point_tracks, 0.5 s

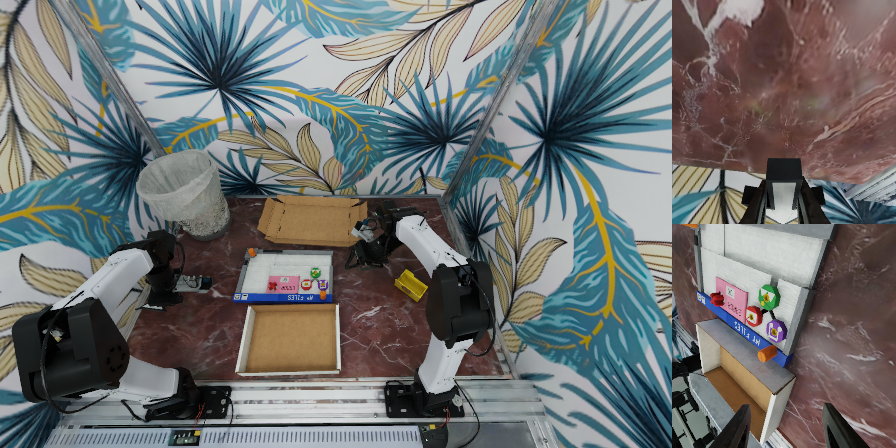R 58 130 756, -62 57 54, 75 22 62, 52. L -489 225 732, -26 66 70, 26 75 -61, 19. Camera 798, 1 -62 -78
0: (382.9, 245.8, 0.690)
1: (346.4, 264.7, 0.734)
2: (362.8, 267.4, 0.778)
10: (162.7, 279.1, 0.648)
11: (171.0, 305.8, 0.720)
12: (172.9, 293.4, 0.744)

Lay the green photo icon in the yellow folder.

0: (382.9, 245.9, 0.690)
1: (346.3, 264.7, 0.733)
2: (362.9, 267.4, 0.778)
10: (161.0, 279.1, 0.640)
11: (170.0, 302.6, 0.719)
12: (171.0, 296.2, 0.731)
